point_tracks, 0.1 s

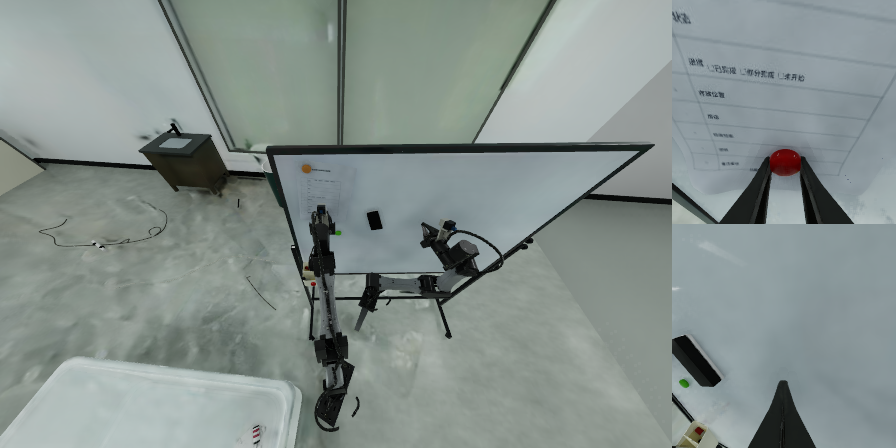R 377 5 820, -33 -78 53, 93 -15 34, 0. L -54 -42 806, -1 -75 67, 100 -1 1, 30. Camera 2046, 0 -64 -77
0: (441.3, 249.1, 0.756)
1: (422.2, 225.6, 0.816)
2: (425.7, 224.9, 0.823)
10: (322.3, 236.4, 0.727)
11: (329.2, 213.9, 0.807)
12: (317.3, 214.0, 0.806)

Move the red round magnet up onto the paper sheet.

0: (441.2, 249.1, 0.756)
1: (422.1, 225.6, 0.816)
2: (425.8, 224.9, 0.823)
10: (322.2, 236.6, 0.728)
11: (330.4, 213.4, 0.805)
12: (315.6, 213.6, 0.804)
